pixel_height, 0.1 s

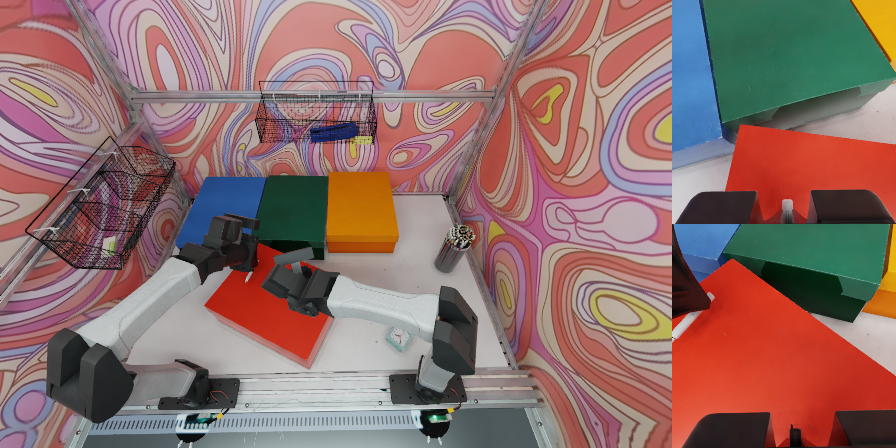R -95 711 323, -24 75 61, 94 4 32, 8. L -243 709 430, 22 75 62, 96 -4 -29, 7. Camera 866, 0 77 64, 100 0 0

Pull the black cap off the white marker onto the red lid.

R306302132500501493492 L251269133497498505493
